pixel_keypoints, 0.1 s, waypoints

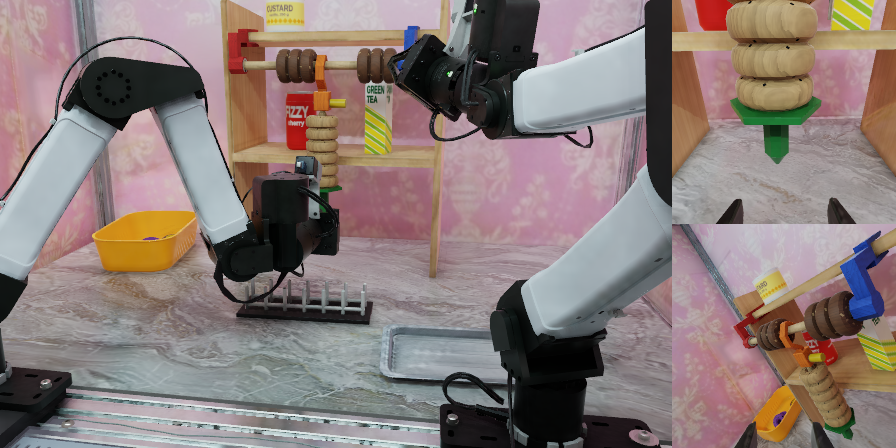R 90 -206 756, -46 -38 80, 73 36 58, 30. L -30 -6 940, 21 -23 95, 98 5 -21, 49. Camera 358, 0 -97 -25

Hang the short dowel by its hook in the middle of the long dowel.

R624294500554252498580284502 L455522461498491465454489466
